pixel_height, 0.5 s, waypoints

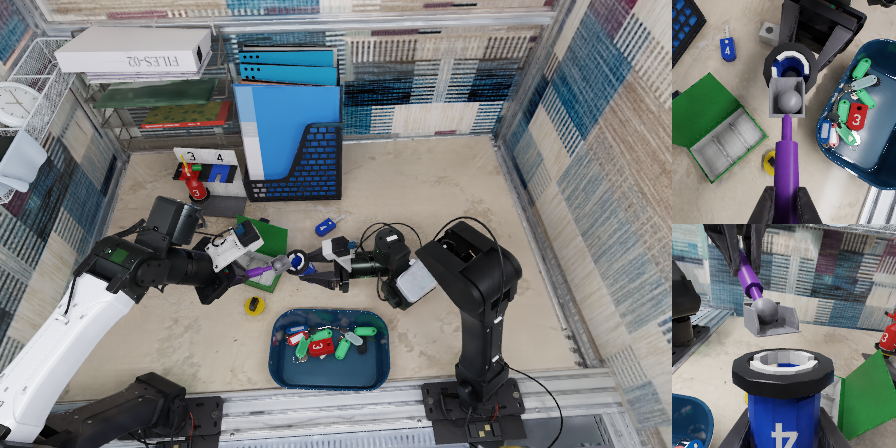R -67 752 398, -100 0 -6, -6 -12 99, 40. L -180 670 341, 51 80 31, 50 2 -87, 16. Camera 889, 0 83 56, 100 0 0

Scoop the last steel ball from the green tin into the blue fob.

R305268137500500500460 L242277216498501499484
